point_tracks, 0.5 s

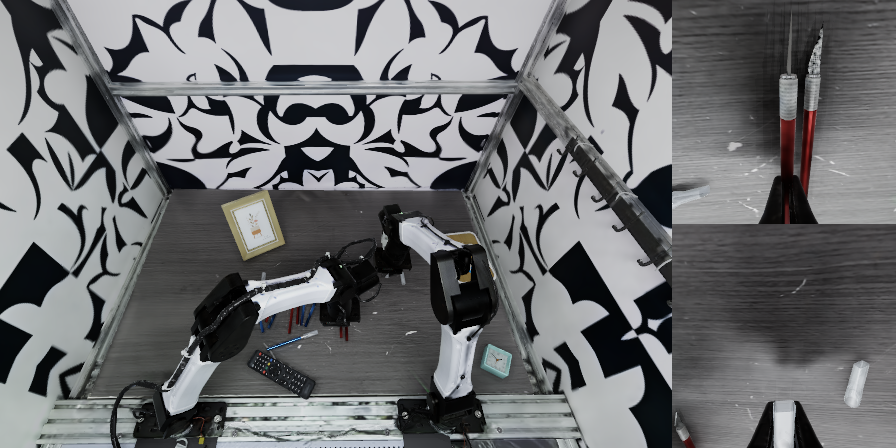R 150 147 965, -9 61 79, 100 5 7, 11. L 13 270 882, 4 63 77, 100 -3 -3, 7. Camera 885, 1 -63 -78
0: (395.7, 251.3, 0.871)
1: (381.1, 272.9, 0.964)
2: (391.2, 273.3, 0.966)
10: (339.5, 303.4, 0.790)
11: (345.7, 322.7, 0.882)
12: (336.0, 322.8, 0.883)

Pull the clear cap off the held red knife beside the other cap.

0: (399.6, 253.8, 0.883)
1: (389.7, 276.0, 0.976)
2: (396.3, 276.0, 0.976)
10: (338.8, 307.2, 0.798)
11: (341.4, 325.7, 0.892)
12: (334.2, 325.8, 0.891)
